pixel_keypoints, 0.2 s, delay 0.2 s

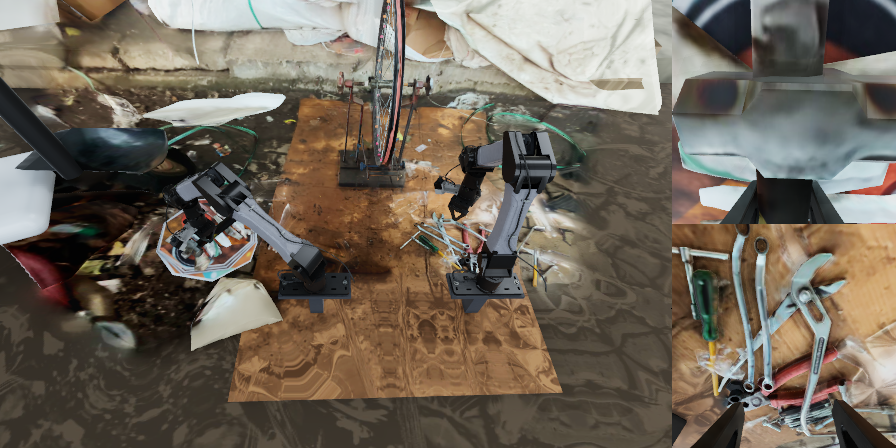R 435 -42 1221, 0 63 78, 64 -60 49, 63. L -478 50 1274, 0 62 78, -79 -48 39, 34. Camera 1057, 0 -62 -78

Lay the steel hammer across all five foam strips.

R632446500618492502627473498 L361490504366515505377529502
